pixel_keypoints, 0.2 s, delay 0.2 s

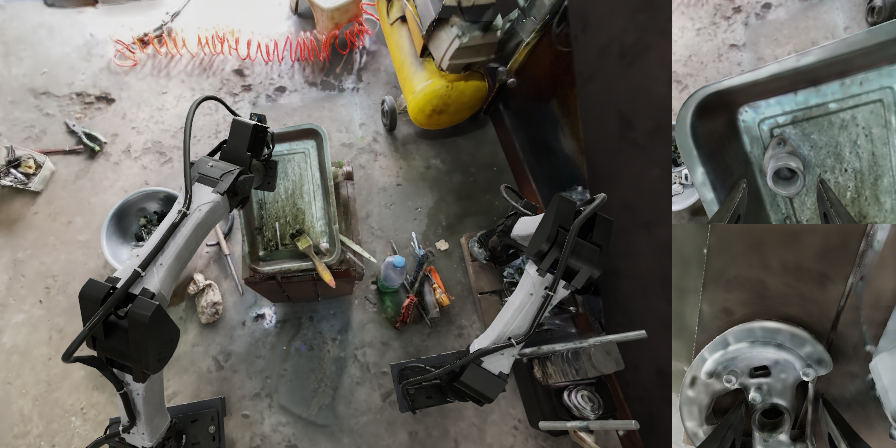R 452 80 1058, 17 25 95, 41 86 -30, 52. L -170 -121 806, 0 -23 97, 99 15 3, 50. Camera 1156, 0 -32 -95

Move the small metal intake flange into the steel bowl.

R673522443655521449667551450 L415428529441423525413417525
